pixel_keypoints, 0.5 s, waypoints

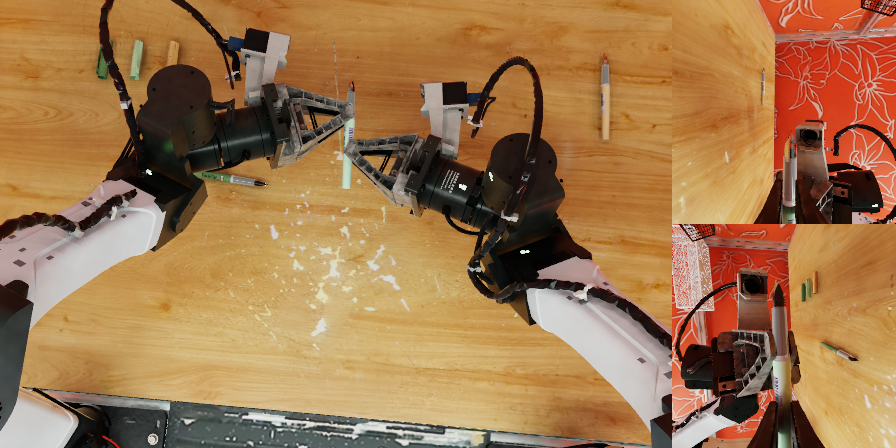R 23 -79 624, -89 -38 26, 19 22 96, 10. L 7 -124 634, 95 -24 22, 18 -18 -97, 10. Camera 754, 0 -18 -98

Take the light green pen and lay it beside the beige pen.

R644442505541381513543389498 L384378498494329472485361526
